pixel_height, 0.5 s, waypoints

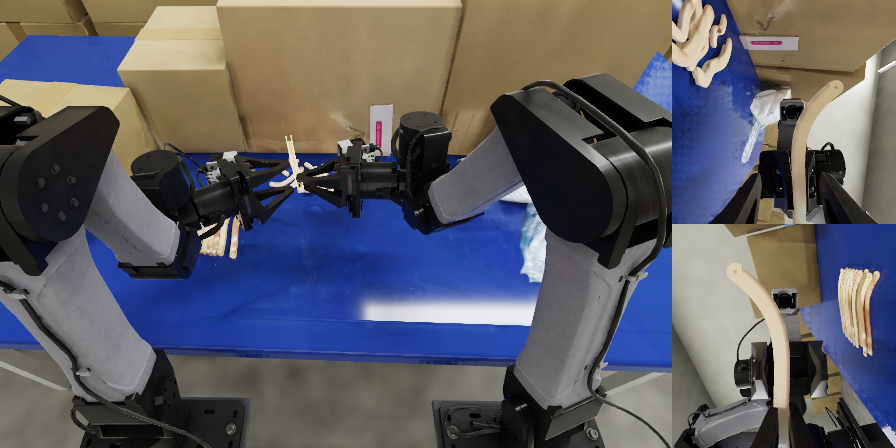R -50 421 403, -99 8 10, 6 97 -22, 8. L -87 432 419, 85 7 52, -4 -98 19, 45. Camera 562, 0 80 60, 100 1 0

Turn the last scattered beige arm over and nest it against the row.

R305180142499500500492 L289170134502495500501
